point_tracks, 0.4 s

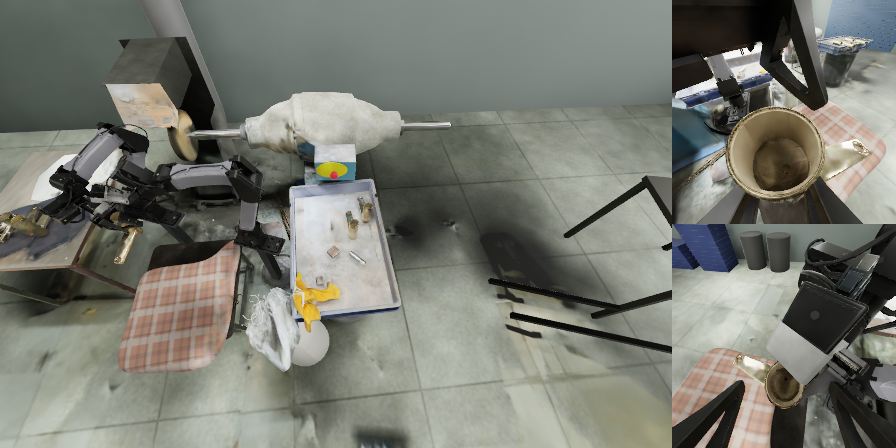R -714 -27 883, -81 51 31, -31 -81 50, 91. L -726 7 930, 83 54 10, -45 78 -45, 39. Camera 1027, 0 -53 -85
0: (142.7, 196.6, 0.846)
1: (120.3, 229.6, 0.855)
2: (123.4, 203.2, 0.911)
10: (97.6, 207.3, 0.917)
11: (122.5, 232.7, 0.917)
12: (135.9, 219.6, 0.943)

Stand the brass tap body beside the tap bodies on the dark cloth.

0: (157.6, 195.3, 0.848)
1: (138.0, 229.1, 0.863)
2: (140.1, 203.0, 0.920)
10: (92.6, 210.1, 0.906)
11: (117.2, 234.9, 0.905)
12: (122.6, 230.7, 0.913)
